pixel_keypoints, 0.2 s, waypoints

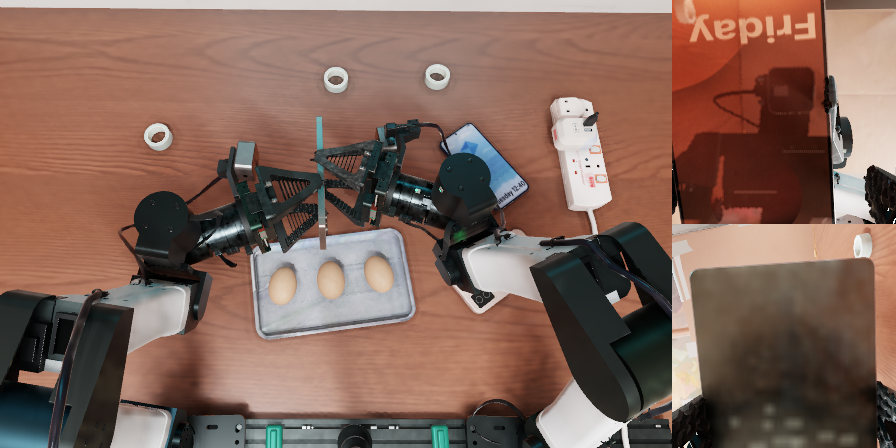R -15 -67 667, -95 -28 13, 1 40 92, 77. L -27 -32 643, 94 -33 13, 1 -33 -94, 95. Camera 785, 1 -32 -95

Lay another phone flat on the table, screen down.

R584461498496397499497447493 L378511503465437501469491506
